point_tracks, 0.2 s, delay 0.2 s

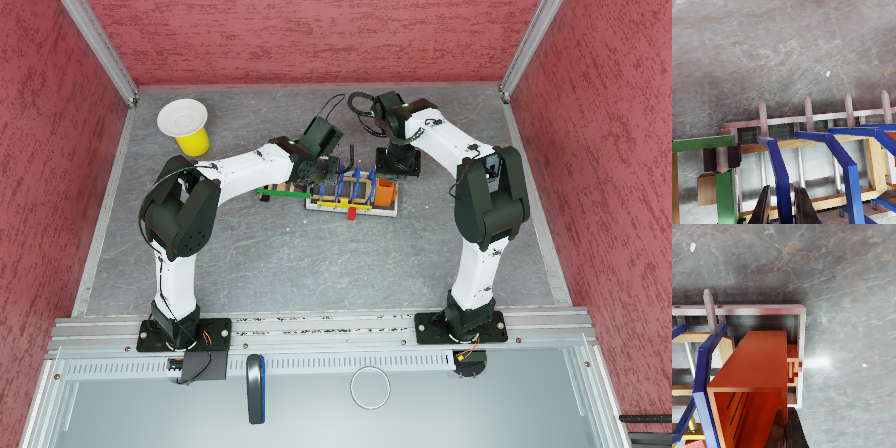R 141 -109 981, 2 37 93, 99 9 -5, 3. L -27 -127 1000, 22 -3 98, 97 10 -21, 15. Camera 917, 0 -46 -89
0: (399.8, 153.4, 0.870)
1: (388.7, 179.1, 0.982)
2: (398.0, 179.9, 0.981)
10: (312.2, 168.1, 0.883)
11: (332.1, 173.8, 0.996)
12: (318.6, 172.7, 1.004)

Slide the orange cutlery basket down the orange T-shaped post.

0: (400.2, 154.3, 0.873)
1: (389.2, 180.3, 0.985)
2: (397.4, 181.0, 0.984)
10: (312.2, 167.9, 0.883)
11: (332.0, 173.7, 0.996)
12: (318.7, 172.7, 1.003)
